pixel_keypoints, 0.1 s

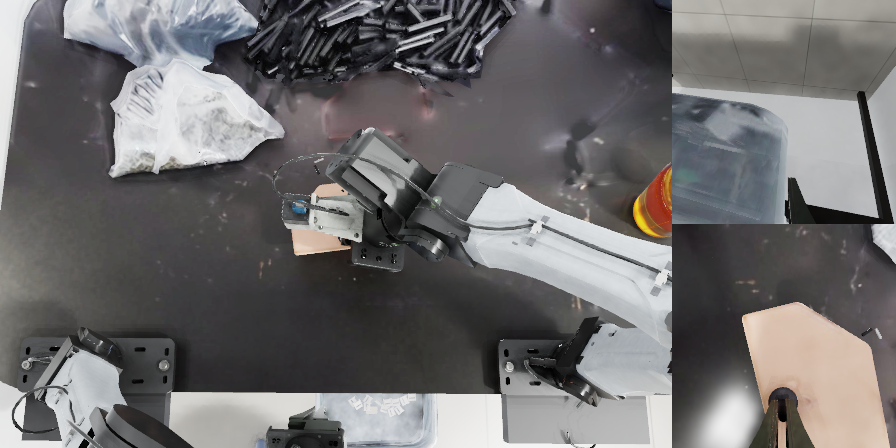R 17 12 795, -39 15 91, 9 -98 20, 7. L -24 270 898, 17 -31 94, -98 2 18, 6. Camera 865, 0 -22 -98

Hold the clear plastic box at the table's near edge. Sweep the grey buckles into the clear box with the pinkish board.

R555487494508522495510496494 L465862500476782499490783501
